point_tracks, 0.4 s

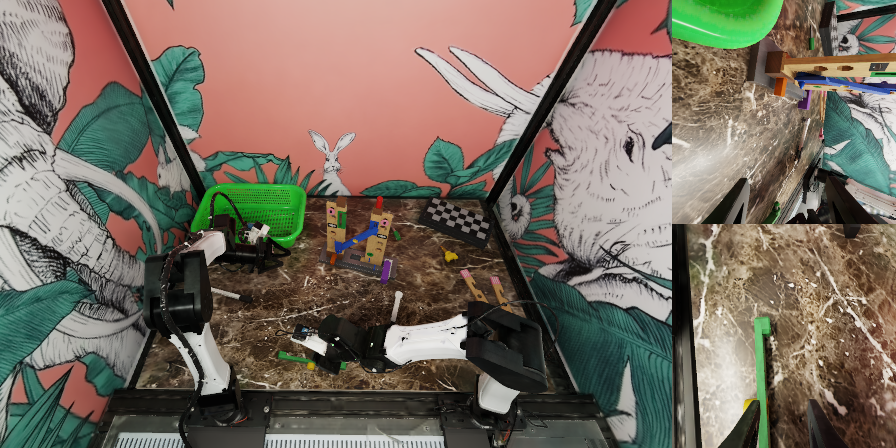R -62 333 793, -66 32 68, 26 -76 60, 34. L -158 102 892, 86 16 49, 48 -59 -65, 55. Camera 879, 1 -64 -77
0: (343.3, 348.6, 0.711)
1: (309.4, 360.7, 0.776)
2: (315.7, 340.1, 0.809)
10: (241.8, 253.7, 0.834)
11: (287.4, 251.6, 0.867)
12: (278.2, 264.5, 0.917)

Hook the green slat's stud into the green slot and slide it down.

0: (336.5, 351.2, 0.713)
1: (301.7, 366.3, 0.770)
2: (306.6, 345.1, 0.804)
10: (241.8, 253.7, 0.834)
11: (287.4, 251.5, 0.867)
12: (278.2, 264.6, 0.917)
